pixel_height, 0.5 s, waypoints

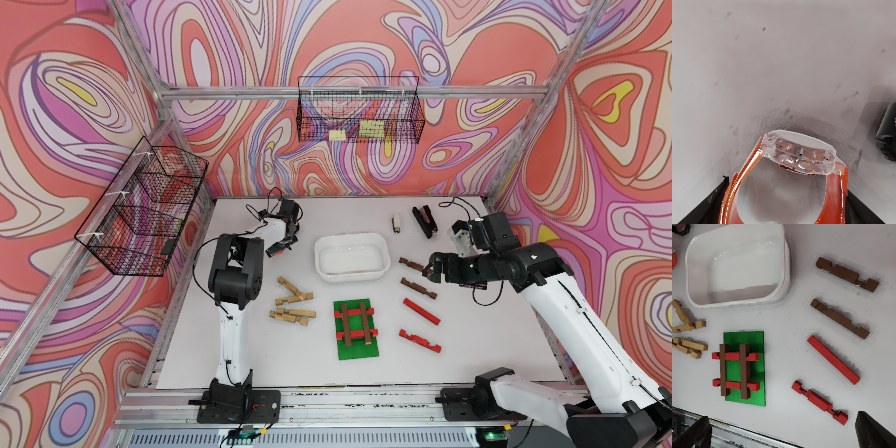R 258 634 365, -35 85 38, 93 36 5, 87. L -214 859 615, -32 87 37, 78 2 63, 61. Camera 885, 0 77 64, 100 0 0

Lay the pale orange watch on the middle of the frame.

R442274250 L278242068503501500488
